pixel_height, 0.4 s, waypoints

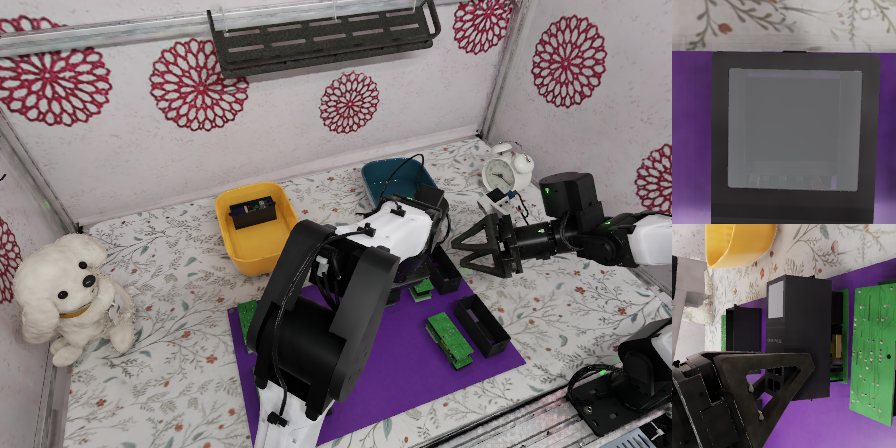R 227 522 465, -90 42 14, 44 88 17, 68. L 92 594 453, -10 94 32, 95 -1 32, 41. Camera 651, 0 69 72, 100 0 0

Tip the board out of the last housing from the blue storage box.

R463253129500500500501 L384284061497498502459
